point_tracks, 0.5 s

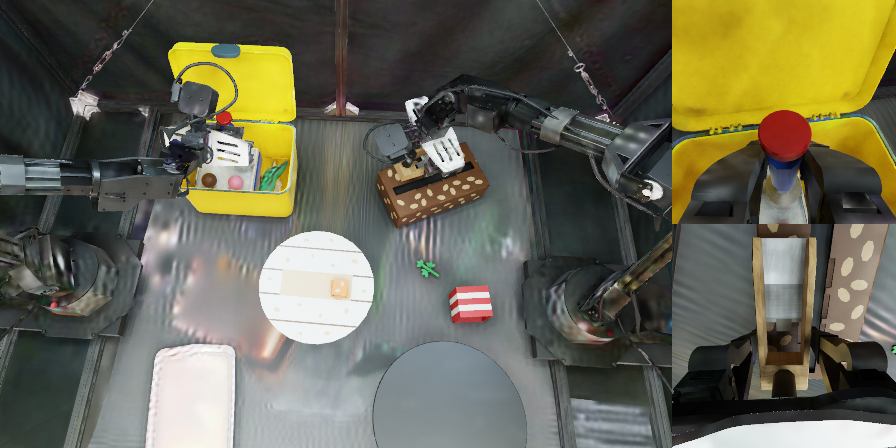R 167 -125 886, -10 38 92, 37 87 -32, 46. L -192 -177 838, 23 -52 82, 97 20 -15, 22. Camera 871, 0 -37 -93
0: (440.0, 125.3, 0.775)
1: (413.8, 146.9, 0.896)
2: (428.1, 174.7, 0.875)
10: (201.9, 154.7, 0.740)
11: (243.3, 131.1, 0.835)
12: (222.3, 127.3, 0.841)

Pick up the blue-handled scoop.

0: (441.5, 128.0, 0.782)
1: (417.5, 153.1, 0.901)
2: (429.0, 175.1, 0.883)
10: (201.7, 155.6, 0.741)
11: (239.2, 131.5, 0.837)
12: (225.8, 129.0, 0.841)
